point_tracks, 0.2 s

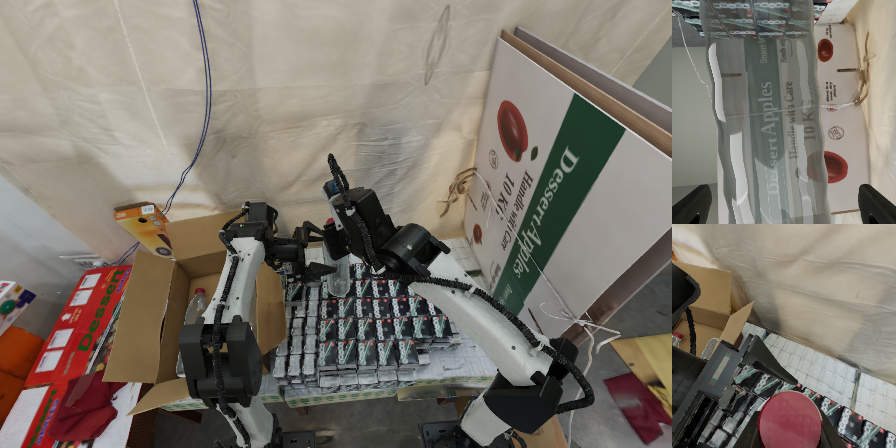R -3 9 633, -38 -17 91, 87 -39 29, 31. L -17 73 708, 93 11 34, -14 -77 62, 93. Camera 916, -2 -66 -75
0: (359.1, 239.9, 0.524)
1: (324.5, 232.5, 0.626)
2: (344.6, 223.3, 0.640)
10: (280.8, 249.6, 0.667)
11: (326.5, 235.2, 0.743)
12: (332.1, 273.2, 0.673)

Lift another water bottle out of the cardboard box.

0: (371.0, 236.9, 0.517)
1: (342.5, 223.9, 0.625)
2: (350.7, 220.9, 0.630)
10: (269.0, 251.8, 0.659)
11: (315.9, 239.3, 0.734)
12: (320.1, 273.8, 0.674)
